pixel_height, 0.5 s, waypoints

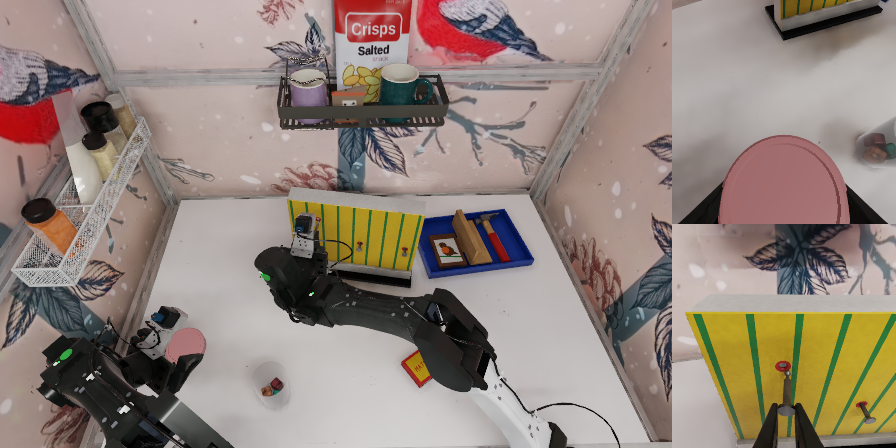R -56 686 552, 21 15 97, 98 -2 -21, 13. L -304 738 311, 41 66 63, 84 0 -55, 74. Camera 888, -1 76 65, 100 1 0

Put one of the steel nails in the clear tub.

R309238226500496503497 L184349150500500500486
